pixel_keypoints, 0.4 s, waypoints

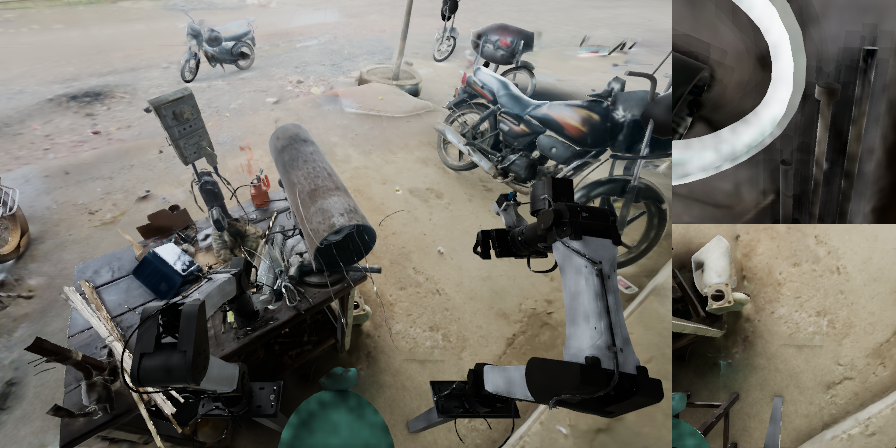R 398 62 668, -1 26 96, 100 -2 2, 95. L -265 306 846, 2 67 74, 46 65 -60, 4. Camera 850, -2 -66 -75

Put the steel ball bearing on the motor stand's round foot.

R692522500 L406617507419651502416635512
